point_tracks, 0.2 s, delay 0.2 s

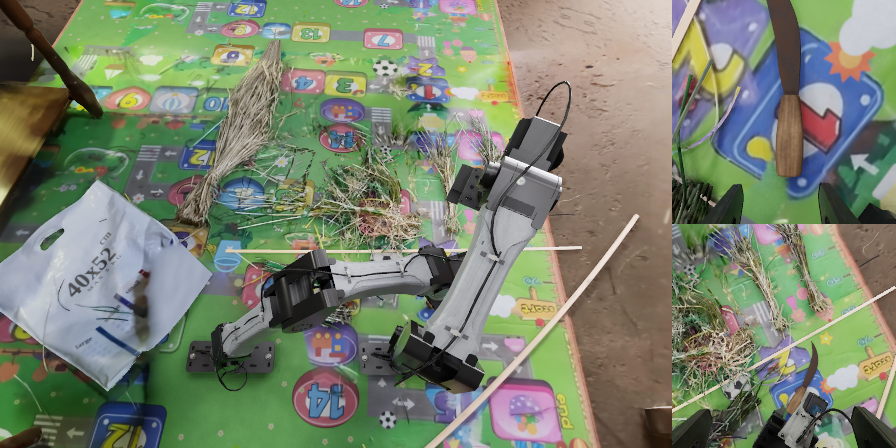R 281 -45 675, 23 -1 97, 89 41 -21, 92. L 244 164 865, 27 31 91, 52 75 -40, 49. Camera 915, 0 -47 -88
0: (500.1, 195.3, 0.558)
1: (457.8, 188.2, 0.687)
2: (516.2, 212.0, 0.663)
10: (437.7, 285.0, 0.755)
11: (447.6, 304.9, 0.851)
12: (429.2, 280.9, 0.879)

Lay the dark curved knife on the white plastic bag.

0: (500.1, 195.1, 0.558)
1: (457.7, 188.0, 0.687)
2: (516.3, 212.0, 0.663)
10: (439.7, 285.9, 0.758)
11: (449.0, 304.6, 0.855)
12: (430.6, 280.5, 0.882)
